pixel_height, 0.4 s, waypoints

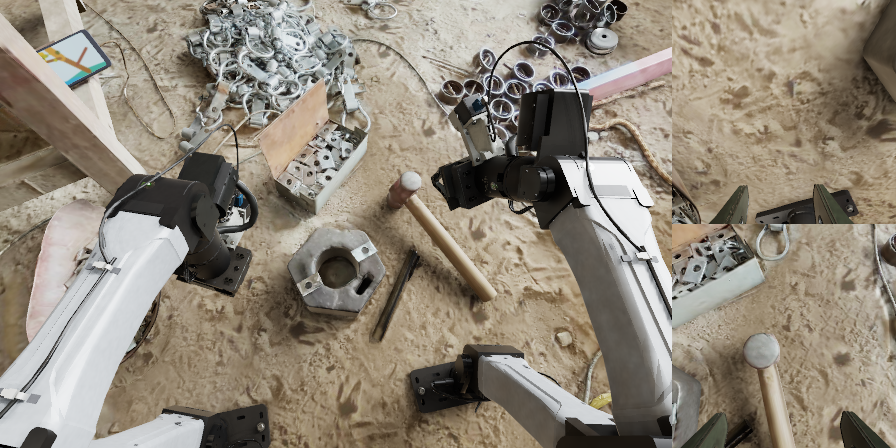R 198 495 314, -26 79 56, 91 1 42, 70. L -183 563 152, -6 100 -5, 96 4 -29, 43. Camera 682, 0 91 41, 100 0 0

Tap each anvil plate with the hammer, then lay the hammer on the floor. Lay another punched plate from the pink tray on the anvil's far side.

R435186143510478506501 L183286127504484505501
